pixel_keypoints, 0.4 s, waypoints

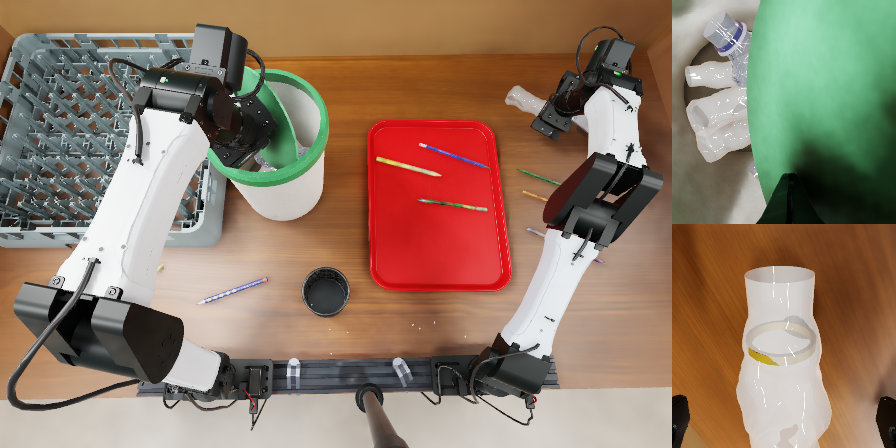R 510 -272 875, 11 -16 98, -49 85 20, 91. L -131 -143 630, 15 -5 99, 76 -63 -15, 0. Camera 785, 0 -31 -95

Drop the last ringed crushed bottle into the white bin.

R738315500727294498697361501 L394354500429370500420382500
